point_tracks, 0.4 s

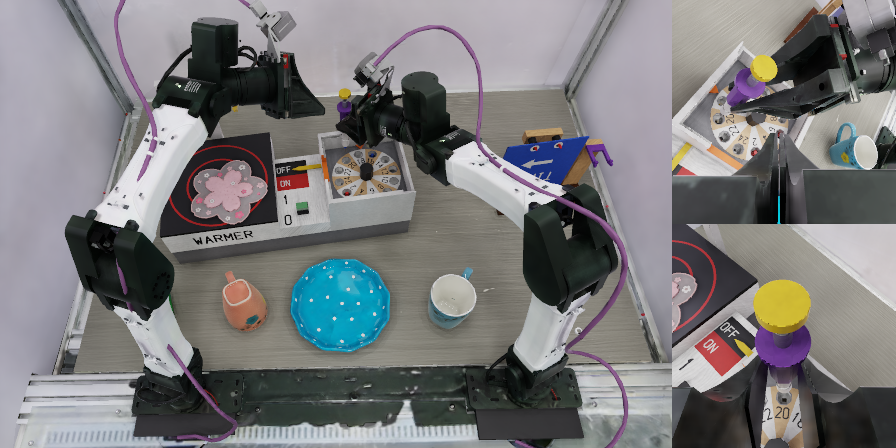R 20 -198 927, -76 -39 52, 62 -68 40, 20. L -34 -205 833, 85 -19 50, 53 34 -78, 0. Camera 938, -3 -51 -86
0: (398.4, 138.6, 0.865)
1: (339.8, 126.1, 0.919)
2: (352.6, 113.7, 0.935)
10: (250.8, 109.3, 0.774)
11: (319.2, 105.3, 0.826)
12: (313.4, 103.5, 0.841)

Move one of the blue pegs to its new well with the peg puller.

0: (398.5, 143.0, 0.877)
1: (343.3, 128.5, 0.935)
2: (349.5, 122.0, 0.943)
10: (252.5, 100.4, 0.787)
11: (320.5, 98.3, 0.837)
12: (315.0, 96.6, 0.853)
